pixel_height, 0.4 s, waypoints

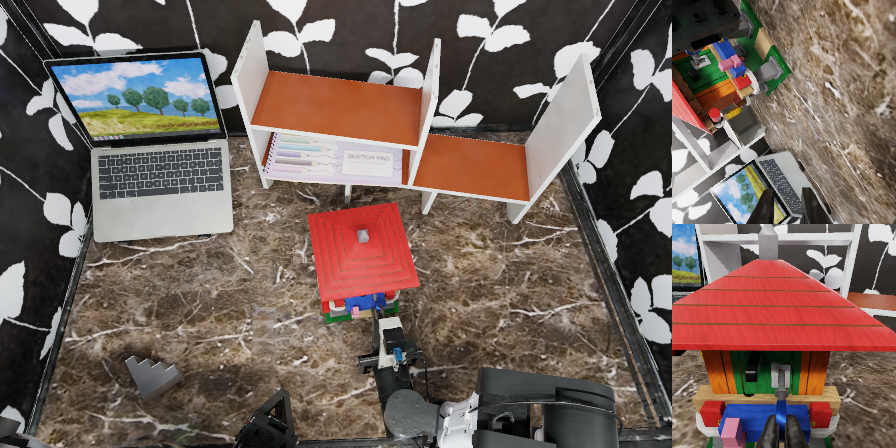R 77 699 213, -16 3 99, 99 0 16, 5. L -81 670 70, 19 58 79, -47 76 -44, 19. Camera 818, 0 87 49, 100 -1 0

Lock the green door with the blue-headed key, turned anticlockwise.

R378313123500501501495 L280401148500500500501
